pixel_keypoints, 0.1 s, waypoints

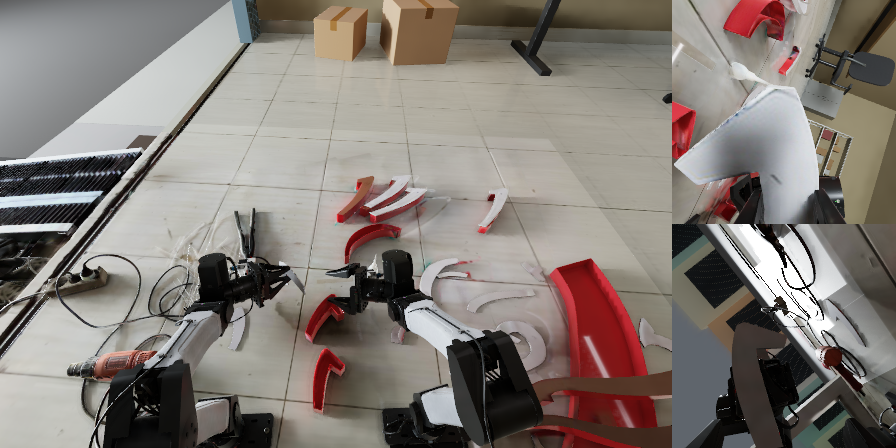R -11 163 784, -93 0 37, 6 99 15, 69. L -132 131 786, 81 -22 54, 2 -91 -41, 29. Camera 854, 1 -67 -74

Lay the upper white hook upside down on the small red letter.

R542591490493562442495611472 L418596510465569485466590477
